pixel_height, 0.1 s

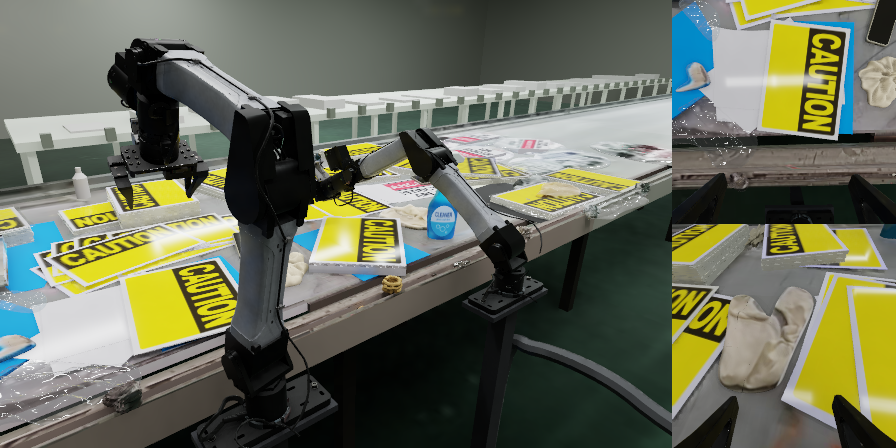R -86 442 1387, -65 50 58, 70 7 72, 76. L -301 229 728, -25 89 37, 82 0 57, 95. Camera 534, 0 36 93, 100 0 0

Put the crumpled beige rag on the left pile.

R305197091503498504499
